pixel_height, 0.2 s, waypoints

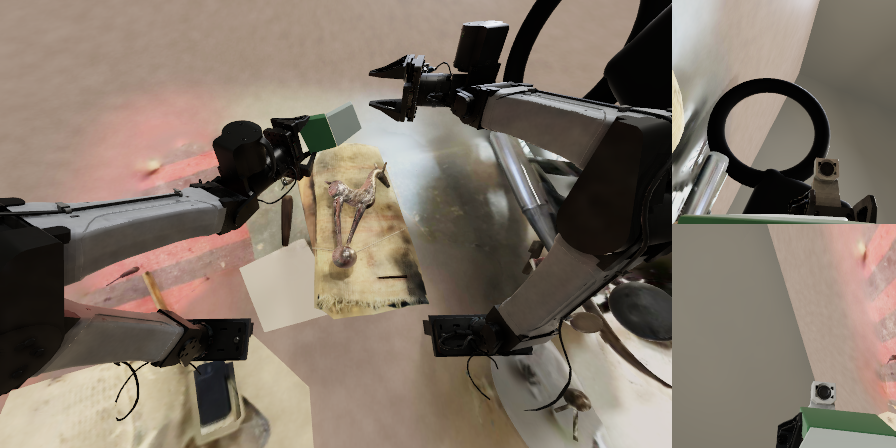R 84 356 440, -94 20 28, 11 94 -31, 57. L -60 410 362, 53 26 80, -14 -91 39, 75. Camera 857, 0 93 35, 100 0 0

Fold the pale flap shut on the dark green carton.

R359110461493485501489 L309136449500502499495
